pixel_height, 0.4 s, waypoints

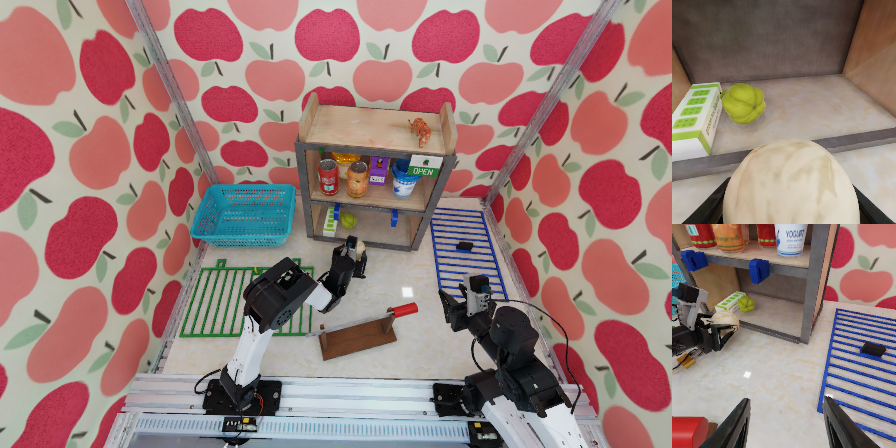R 300 662 304, -24 33 91, 97 0 26, 55. L 63 808 527, 32 25 91, 94 1 -34, 70. Camera 867, 0 78 62, 100 0 0

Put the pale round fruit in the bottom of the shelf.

R452291205500500500501 L362251065498495500487
